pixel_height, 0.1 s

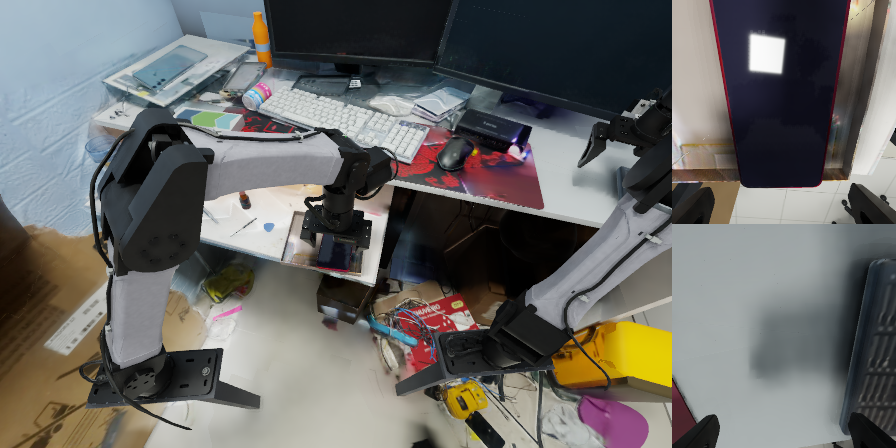R 564 368 420, 6 100 8, 88 -1 -47, 88. L 13 513 318, -1 100 -1, 99 1 -15, 91. Camera 578, 2 81 59, 100 -3 0

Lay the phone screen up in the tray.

R609168211500500500499 L336246058501501500501
